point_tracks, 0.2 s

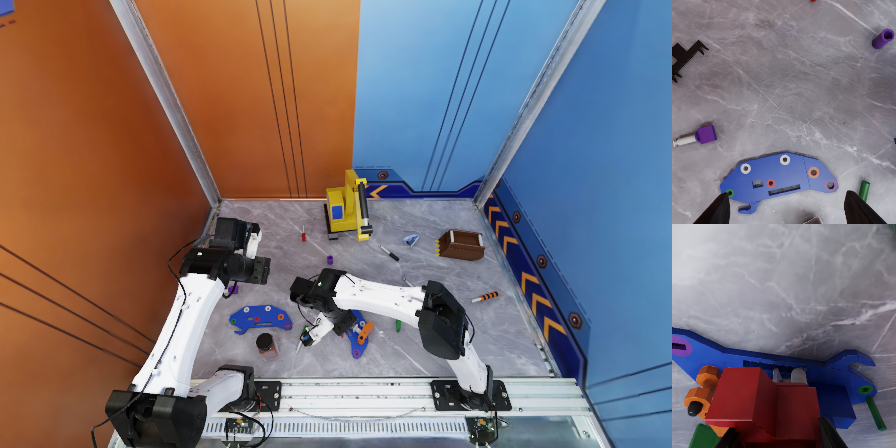R 15 283 807, 17 54 82, -61 -60 52, 42. L -221 126 755, 7 22 97, 99 11 -10, 68. Camera 874, 0 -65 -76
0: (334.3, 308.9, 0.708)
1: (347.9, 329.3, 0.790)
2: (334.8, 312.5, 0.823)
10: (237.2, 267.2, 0.638)
11: (271.0, 272.0, 0.751)
12: (240.2, 268.0, 0.759)

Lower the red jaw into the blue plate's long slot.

0: (334.2, 308.4, 0.707)
1: (342.4, 322.7, 0.802)
2: (338.2, 317.3, 0.812)
10: (237.2, 267.2, 0.638)
11: (271.2, 272.0, 0.751)
12: (240.2, 268.0, 0.760)
